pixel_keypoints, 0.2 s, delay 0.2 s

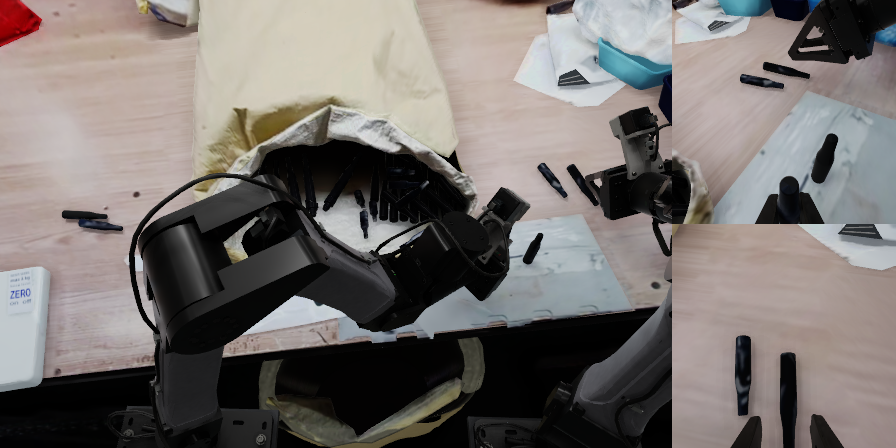R 414 -72 800, -17 -30 94, 96 -25 10, 31. L 235 25 733, 74 -27 62, 61 65 -46, 14. Camera 717, -6 -54 -84

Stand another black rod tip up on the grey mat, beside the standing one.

R815454515745433514772422513 L614574511669540513658527504
